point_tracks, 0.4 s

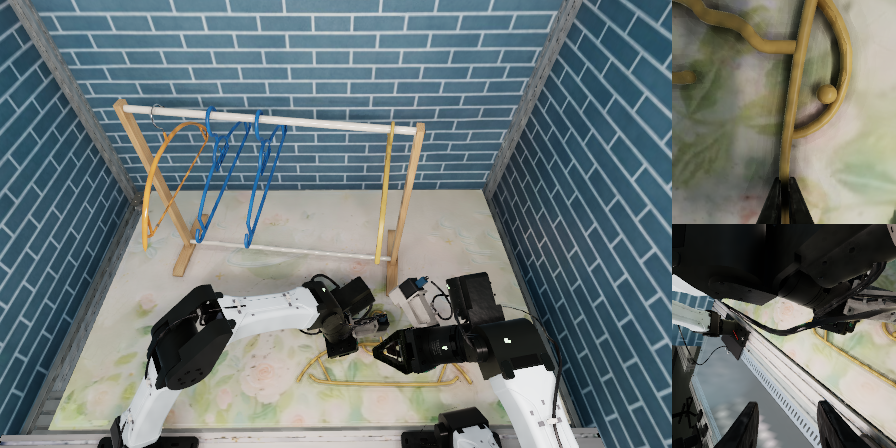R 88 223 657, -76 28 59, 63 10 77, 41. L 26 290 893, 25 59 77, 17 75 -63, 7. Camera 881, 1 -65 -76
0: (449.7, 344.3, 0.587)
1: (376.4, 353.5, 0.633)
2: (394.7, 347.9, 0.680)
10: (334.4, 325.8, 0.801)
11: (347.9, 350.2, 0.884)
12: (345.8, 339.6, 0.901)

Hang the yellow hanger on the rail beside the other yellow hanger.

0: (449.6, 344.2, 0.587)
1: (376.2, 353.5, 0.633)
2: (394.7, 347.9, 0.681)
10: (319.4, 320.1, 0.766)
11: (338.2, 340.5, 0.856)
12: (337.3, 332.0, 0.867)
